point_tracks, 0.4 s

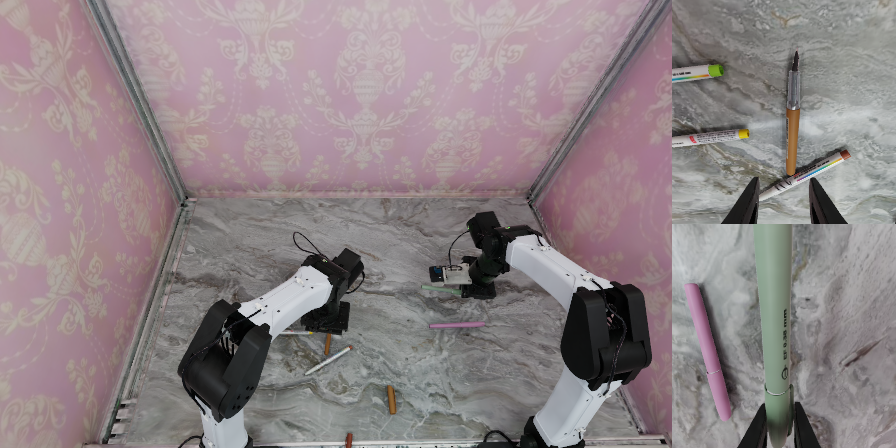R 324 170 928, -11 57 82, 6 -82 57, 17. L -25 247 866, -3 62 78, 99 11 -6, 33. Camera 891, 2 -63 -78
0: (485.6, 269.3, 0.830)
1: (465.5, 298.2, 0.918)
2: (463.4, 284.8, 0.939)
10: (325.8, 306.2, 0.772)
11: (336.8, 330.6, 0.865)
12: (314.4, 327.8, 0.868)

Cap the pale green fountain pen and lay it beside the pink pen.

0: (489.7, 274.2, 0.846)
1: (474.7, 304.0, 0.930)
2: (471.9, 293.3, 0.949)
10: (325.8, 306.3, 0.772)
11: (336.6, 330.7, 0.865)
12: (314.7, 327.9, 0.867)
